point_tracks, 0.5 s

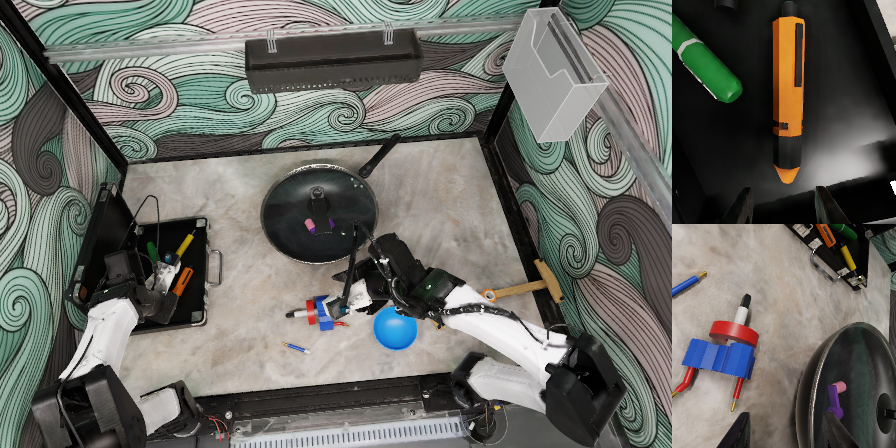R 11 134 861, -71 14 69, -32 -94 -14, 42. L -410 187 950, -10 20 98, 94 33 3, 37. Camera 968, -3 -52 -86
0: (385.6, 284.8, 0.778)
1: (345.9, 299.8, 0.866)
2: (336.7, 273.3, 0.857)
10: (144.1, 302.6, 0.833)
11: (174.0, 306.8, 0.950)
12: (151.2, 299.0, 0.949)

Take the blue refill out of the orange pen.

0: (385.6, 284.8, 0.778)
1: (345.9, 299.8, 0.866)
2: (336.7, 273.2, 0.857)
10: (144.6, 303.6, 0.833)
11: (174.9, 308.1, 0.950)
12: (152.3, 300.1, 0.949)
